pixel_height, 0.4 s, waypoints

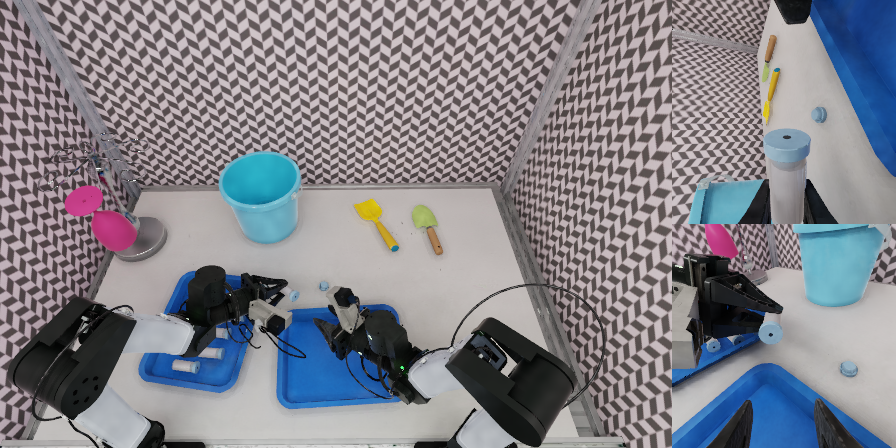R -34 780 386, -73 28 62, 67 13 73, 45. L -134 782 458, 77 34 54, -14 92 -38, 22. Camera 881, -1 77 64, 100 1 0

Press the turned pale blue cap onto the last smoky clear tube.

R352328151491494469495 L237318069451486529494
